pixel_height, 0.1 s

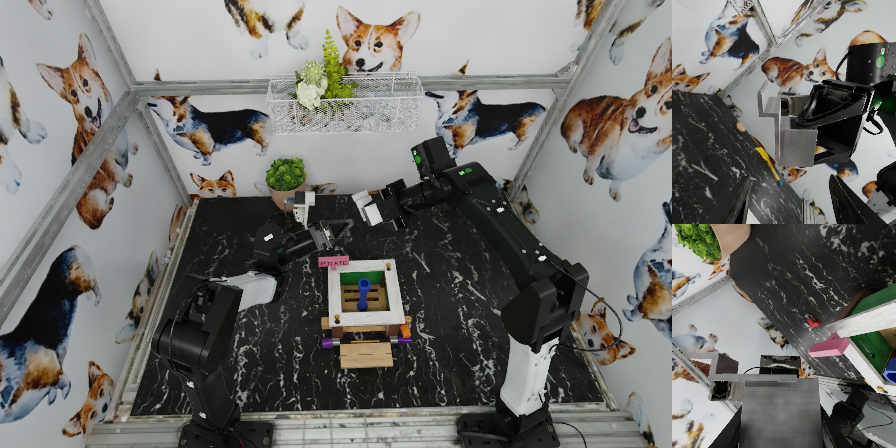R 78 600 534, -75 63 18, 39 65 -66, 46. L 15 620 523, 90 -15 40, 15 -77 -62, 57. Camera 891, -1 76 64, 100 1 0

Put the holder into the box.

R373215288499500499454 L346224270500500500500
